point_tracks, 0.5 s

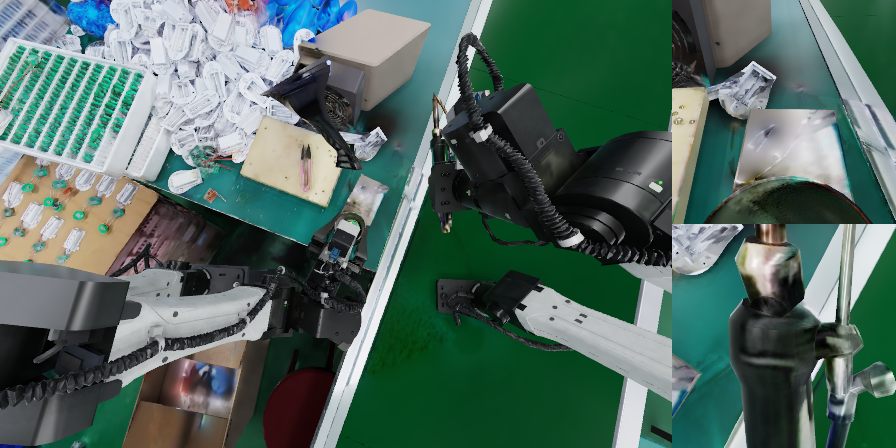R 179 -74 407, -4 -27 96, 99 -12 0, 32. L 29 2 472, 43 -83 37, 90 43 -8, 56. Camera 552, -2 -17 -99
0: (488.9, 188.8, 0.292)
1: (427.6, 181.5, 0.407)
2: (458.4, 177.7, 0.407)
10: (323.5, 281.5, 0.428)
11: (368.8, 233.4, 0.469)
12: (333.5, 216.7, 0.475)

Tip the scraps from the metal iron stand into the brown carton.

0: (488.9, 188.9, 0.292)
1: (437.1, 180.5, 0.407)
2: (449.0, 179.0, 0.407)
10: (301.0, 278.1, 0.416)
11: (339.1, 224.4, 0.460)
12: (322.5, 216.6, 0.463)
